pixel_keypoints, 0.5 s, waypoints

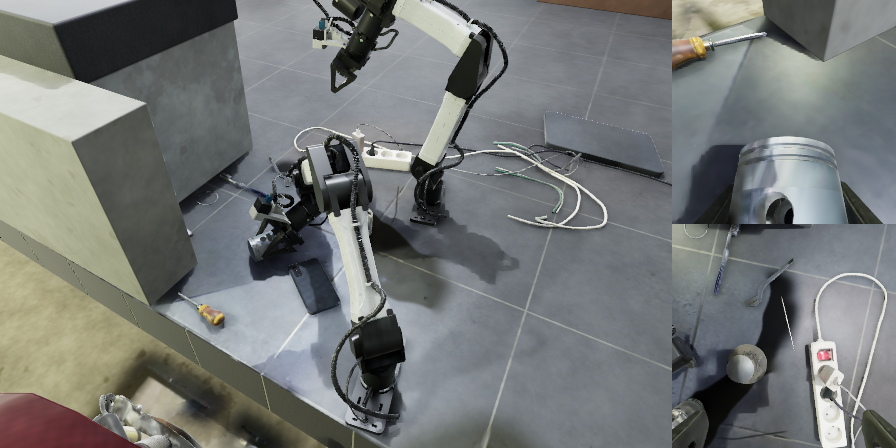R 13 -369 1105, -43 56 71, 31 -65 70, 94. L -178 56 1046, -77 64 4, -45 -58 68, 58. Camera 773, 0 -74 -67

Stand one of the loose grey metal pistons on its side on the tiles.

R527225500 L464488505423527490429541517
